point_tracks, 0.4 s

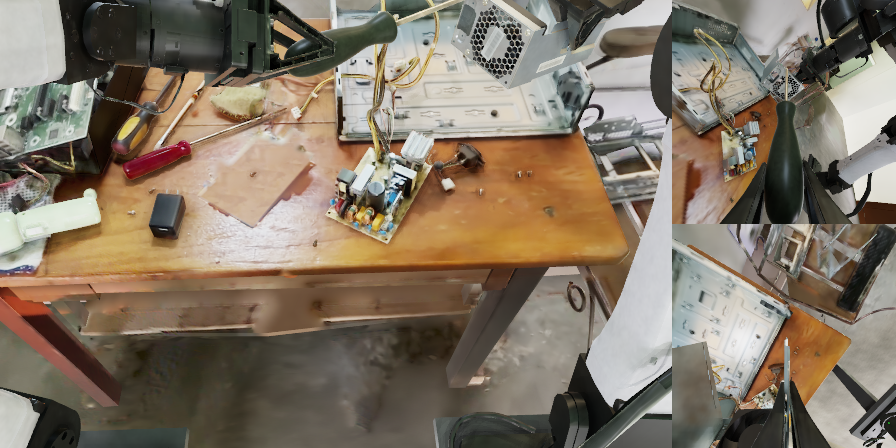R 262 -205 584, 17 46 87, 52 71 -48, 3. L -22 -158 491, 90 -2 43, 43 6 -90, 33. Camera 542, 2 -57 -82
0: (603.8, -65.6, 0.480)
1: (567.6, 31.4, 0.590)
2: (583.0, 42.7, 0.579)
10: (177.7, 35.9, 0.439)
11: (323.7, 45.8, 0.467)
12: (301.3, 58.7, 0.515)

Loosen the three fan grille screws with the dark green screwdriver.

0: (625.0, -62.4, 0.479)
1: (589.0, 35.6, 0.587)
2: (602.1, 45.6, 0.577)
10: (174.2, 52.5, 0.435)
11: (310.8, 68.8, 0.486)
12: (301.4, 68.4, 0.503)
